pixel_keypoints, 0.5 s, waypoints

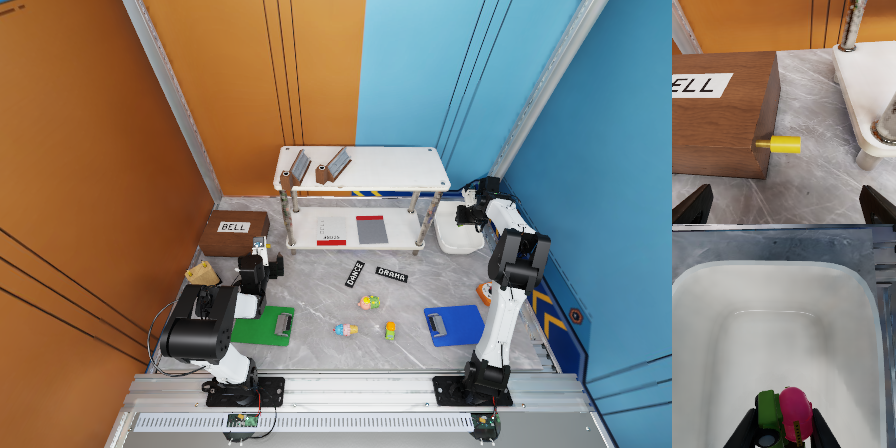R 484 -19 1060, 1 17 98, 100 3 -1, 35. L -244 107 937, -9 -46 88, 99 2 11, 96. Camera 863, 1 -65 -76

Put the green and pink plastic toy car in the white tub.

R637483528621489526626490526 L423580500
